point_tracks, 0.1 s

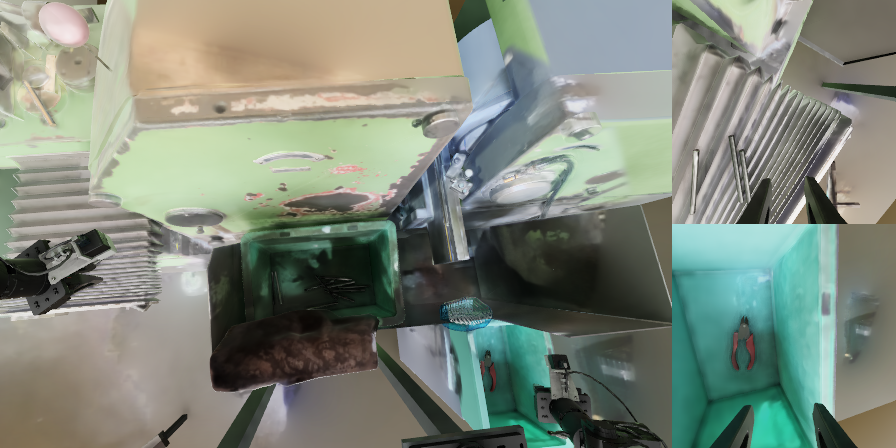R 517 403 748, 24 1 97, 97 -6 -24, 45. L -448 92 558, 15 11 98, 55 82 -17, 26. Camera 859, 5 -19 -98
0: (571.8, 418.5, 0.631)
1: (532.1, 387.8, 0.756)
2: (562.1, 389.6, 0.740)
10: (12.5, 279.1, 0.440)
11: (96.2, 285.0, 0.554)
12: (86.0, 263.9, 0.562)

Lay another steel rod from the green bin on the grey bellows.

0: (572.5, 418.5, 0.632)
1: (532.7, 387.8, 0.756)
2: (563.3, 389.5, 0.740)
10: (30.3, 282.1, 0.390)
11: (112.1, 286.9, 0.507)
12: (96.6, 268.9, 0.512)
